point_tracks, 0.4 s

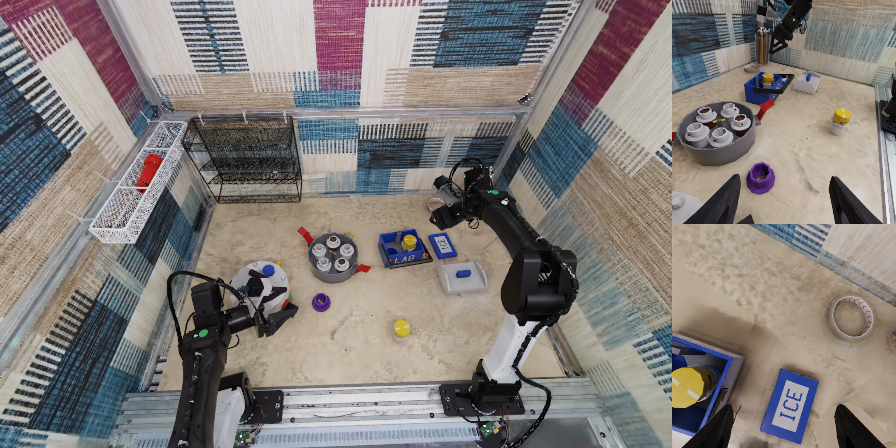R 344 -29 952, -20 9 98, 87 -45 22, 71. L -124 194 732, 87 -22 44, 47 63 -61, 65. Camera 882, -1 -63 -78
0: (464.8, 210.1, 0.835)
1: (430.5, 221.5, 0.942)
2: (452.5, 209.2, 0.962)
10: (237.7, 319.0, 0.679)
11: (293.0, 315.5, 0.705)
12: (280.4, 288.4, 0.758)

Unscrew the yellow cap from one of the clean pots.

0: (444.1, 215.2, 0.847)
1: (413.8, 238.1, 0.928)
2: (420.3, 220.2, 0.968)
10: (252.7, 314.2, 0.702)
11: (306.0, 312.8, 0.707)
12: (295.6, 283.0, 0.758)
